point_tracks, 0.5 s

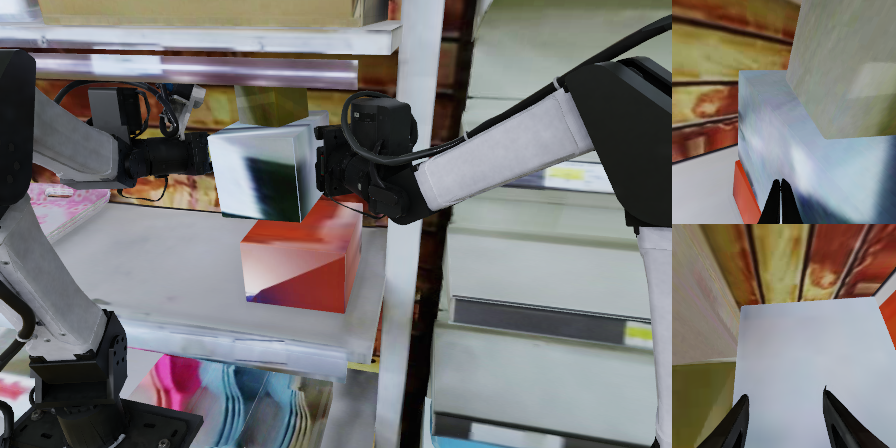R -24 -123 692, -42 -38 82, 0 91 42, 51. L -176 -125 723, 76 -19 62, 65 11 -75, 0. Camera 413, 0 -89 -45
0: (354.7, 167.8, 0.593)
1: (320.5, 125.9, 0.678)
2: (321.3, 168.9, 0.707)
10: (160.2, 156.8, 0.648)
11: (235.0, 150.2, 0.715)
12: (229.5, 150.4, 0.730)

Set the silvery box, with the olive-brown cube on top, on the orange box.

0: (366.5, 192.5, 0.608)
1: (325.9, 150.8, 0.689)
2: (327.1, 191.6, 0.718)
10: (201.3, 170.1, 0.675)
11: (275.1, 164.6, 0.722)
12: (271.0, 164.3, 0.739)
